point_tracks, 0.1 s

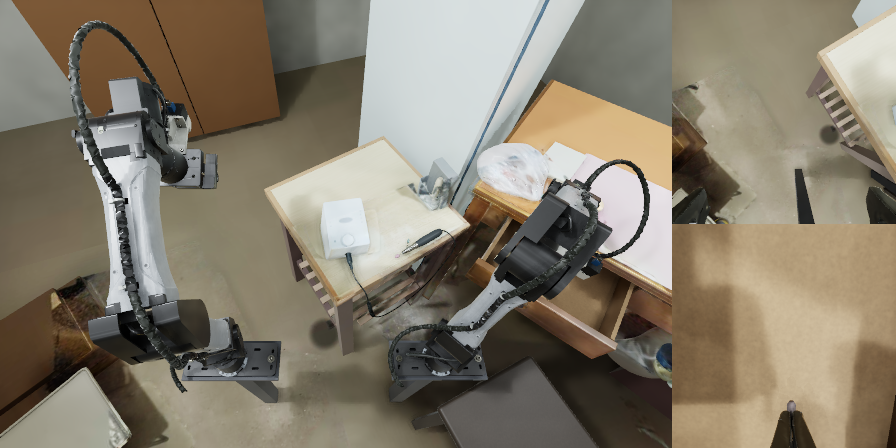R 487 106 860, 19 66 72, -60 66 -45, 3. L -283 -90 682, -4 7 100, 100 0 4, 93. Camera 835, 1 -54 -84
0: (547.0, 236.0, 0.773)
1: (536.8, 264.0, 0.865)
2: (533.5, 270.9, 0.855)
10: (162.2, 162.5, 0.562)
11: (219.7, 177.7, 0.684)
12: (160.4, 177.3, 0.680)

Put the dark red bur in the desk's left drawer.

0: (546.1, 240.2, 0.785)
1: (536.9, 268.3, 0.875)
2: (533.8, 274.0, 0.867)
10: (162.2, 162.6, 0.562)
11: (219.8, 177.7, 0.684)
12: (160.5, 177.3, 0.680)
